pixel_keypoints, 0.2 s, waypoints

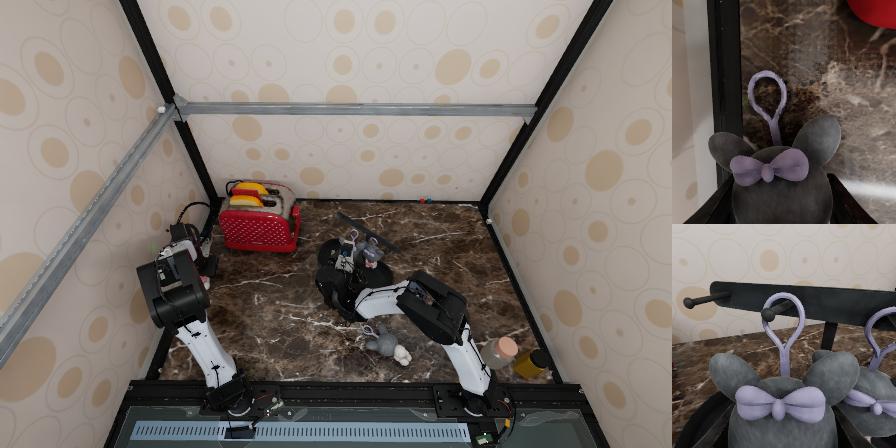R 46 93 932, 28 -66 70, 96 22 -17, 58. L -451 158 993, -16 36 92, 99 10 14, 62. Camera 893, 2 -65 -76

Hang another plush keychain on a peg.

R506584506505535504525543508 L360556500380570499360567501
